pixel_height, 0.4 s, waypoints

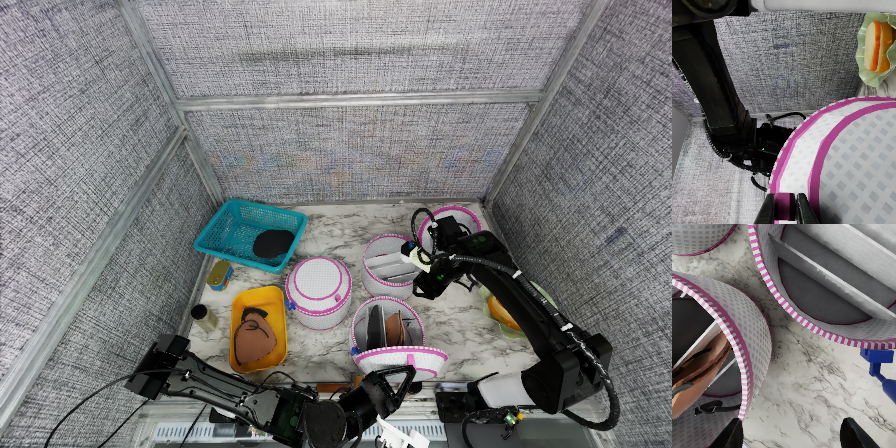R 224 709 366, -26 96 12, 70 10 71, 52. L 122 587 124, 85 -2 52, -3 100 8, 11. Camera 903, -2 77 64, 100 2 0

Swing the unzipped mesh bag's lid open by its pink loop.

R423286194500500500499 L407384308510500499513
